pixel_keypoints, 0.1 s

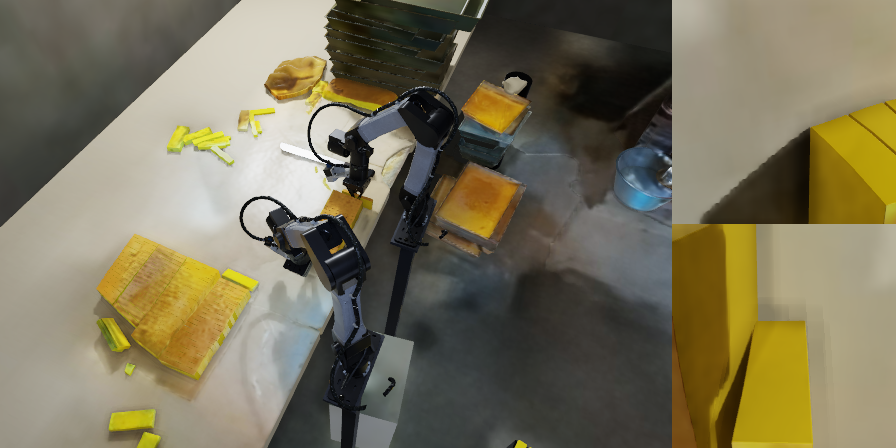R 66 -83 1529, -3 74 67, 43 -60 68, 10. L -79 112 1375, 16 34 93, 44 -87 24, 0. Camera 1187, 0 -61 -79

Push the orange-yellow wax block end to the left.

R518421487511472486516462490 L463541500474554500471563500
